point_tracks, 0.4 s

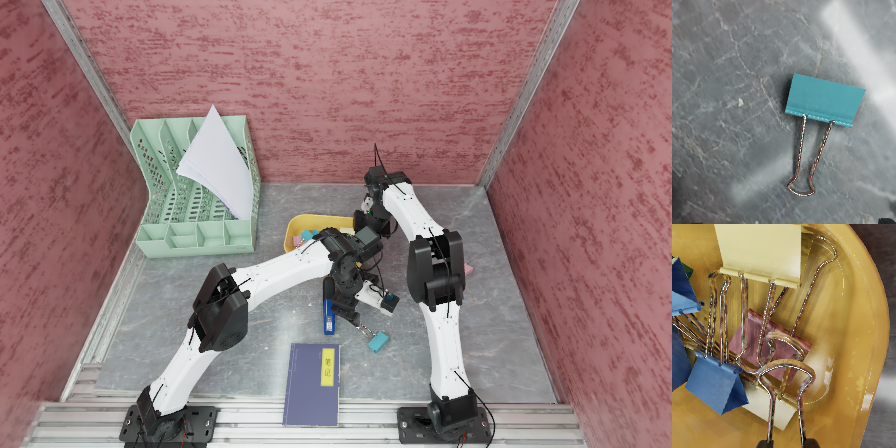R 69 49 977, -33 58 74, 94 24 22, 15. L 68 212 852, 34 73 59, -53 67 -53, 77. Camera 886, 0 -61 -79
0: (377.8, 215.9, 0.888)
1: (354.4, 239.7, 0.973)
2: (365.8, 242.6, 0.981)
10: (348.0, 278.7, 0.781)
11: (353.7, 325.7, 0.826)
12: (372.5, 294.4, 0.877)

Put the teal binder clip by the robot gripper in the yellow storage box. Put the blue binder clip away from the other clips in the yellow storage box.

0: (372.7, 218.3, 0.906)
1: (346.3, 240.6, 0.987)
2: (362.1, 244.6, 1.001)
10: (357.2, 290.3, 0.770)
11: (358.0, 338.5, 0.812)
12: (381.9, 309.6, 0.858)
